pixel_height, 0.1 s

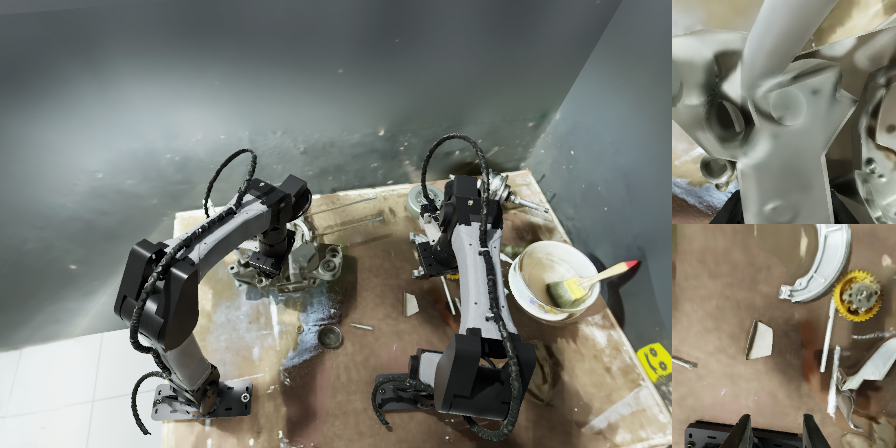R 211 758 391, -3 99 13, 98 0 21, 31. L -131 811 428, -9 100 2, 31 1 95, 47. Camera 922, 1 83 55, 100 -1 0

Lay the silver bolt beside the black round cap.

R435270164500500500501 L269264112503500507454
